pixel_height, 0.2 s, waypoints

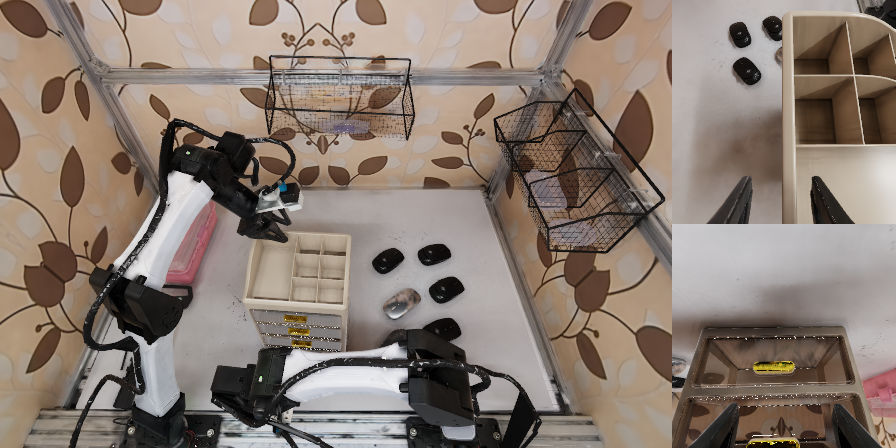R -103 768 252, 1 82 57, -100 -4 7, 68. L -119 598 470, 63 78 -3, -8 3 -100, 42. Camera 883, -1 78 63, 100 1 0

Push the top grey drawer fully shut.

R295379146493503495501 L272219325512500495501
